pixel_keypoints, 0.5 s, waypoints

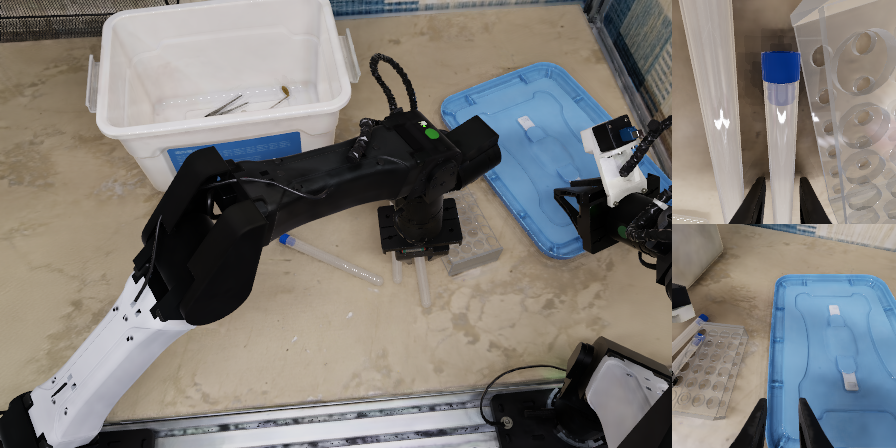R 301 -41 716, -35 -36 86, 90 -37 22, 24. L 117 43 786, 14 50 86, 99 -12 -9, 25. Camera 714, 0 -51 -86

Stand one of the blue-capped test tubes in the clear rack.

R811503500718463499749442501 L582480500591546501576548498
